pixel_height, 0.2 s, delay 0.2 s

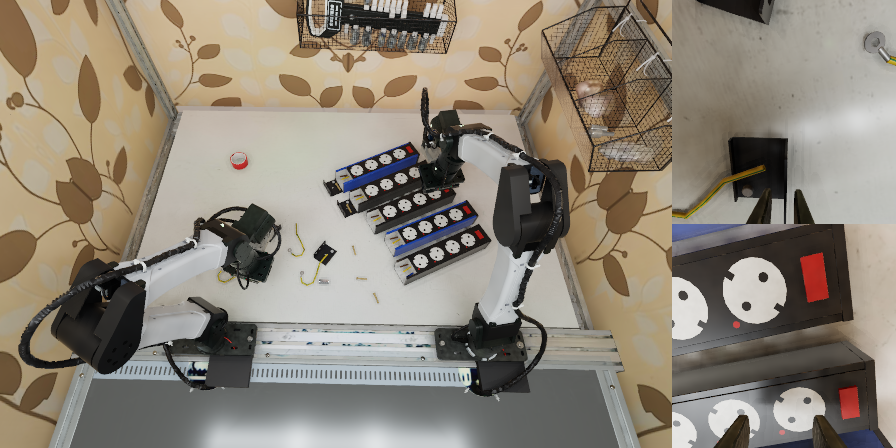R 258 813 577, -4 98 18, 97 0 23, 40. L -197 853 351, 4 99 15, 96 0 -28, 16. Camera 884, 0 87 50, 100 0 0

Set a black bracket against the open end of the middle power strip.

R431192052499500500499 L260272022502500499501
